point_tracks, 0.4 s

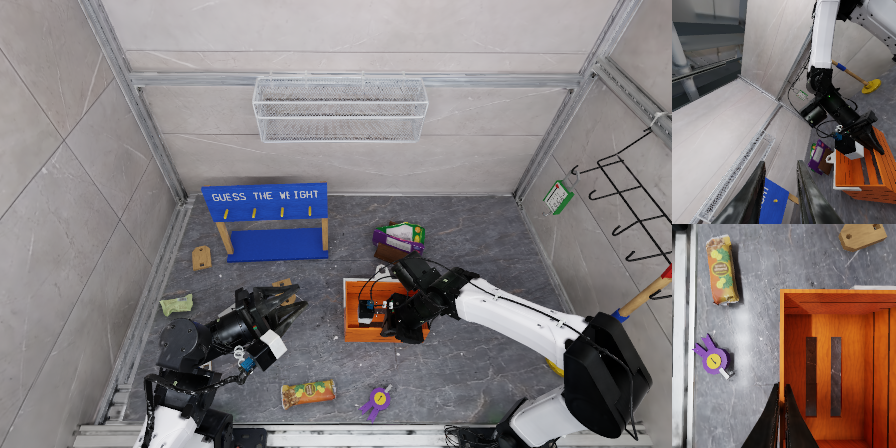R 115 249 826, -46 57 68, 0 -76 65, 3. L -68 127 614, 89 -44 11, 36 85 38, 30. Camera 891, 1 -64 -77
0: (417.9, 310.3, 0.744)
1: (386.3, 336.3, 0.818)
2: (385.5, 326.8, 0.833)
10: (231.6, 330.8, 0.600)
11: (302.2, 309.1, 0.623)
12: (290.3, 286.7, 0.604)

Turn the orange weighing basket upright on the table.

0: (418.5, 312.8, 0.749)
1: (388.3, 338.4, 0.824)
2: (387.6, 330.2, 0.838)
10: (233.6, 332.5, 0.609)
11: (303.2, 311.9, 0.633)
12: (292.3, 289.7, 0.616)
